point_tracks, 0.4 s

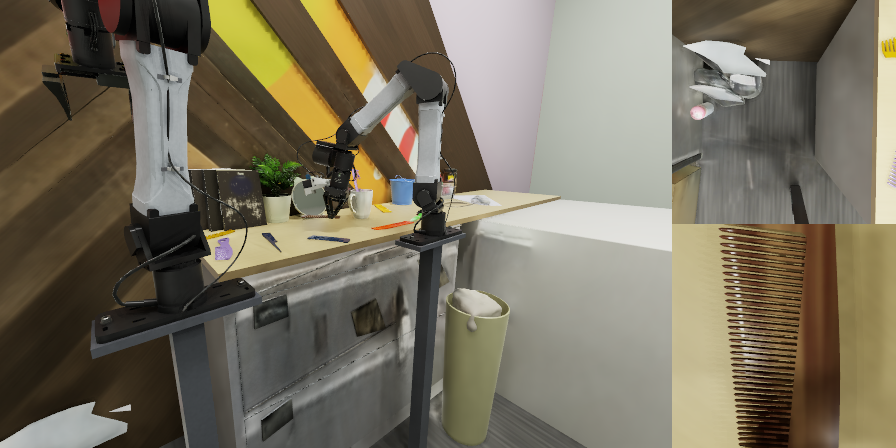R -11 -31 929, -22 94 26, 22 -22 95, 34. L -433 -202 546, -27 80 54, 78 -15 60, 92. Camera 230, -1 -97 -22
0: (340.9, 176.9, 0.897)
1: (330.5, 215.7, 0.903)
2: (334.4, 212.6, 0.955)
10: (91.6, 42.2, 0.481)
11: (139.4, 117.4, 0.579)
12: (63.0, 112.8, 0.512)

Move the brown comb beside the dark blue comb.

0: (341.0, 188.9, 0.906)
1: (332.9, 226.4, 0.927)
2: (334.4, 225.0, 0.946)
10: (91.6, 42.0, 0.481)
11: (139.4, 117.3, 0.579)
12: (63.0, 112.6, 0.512)
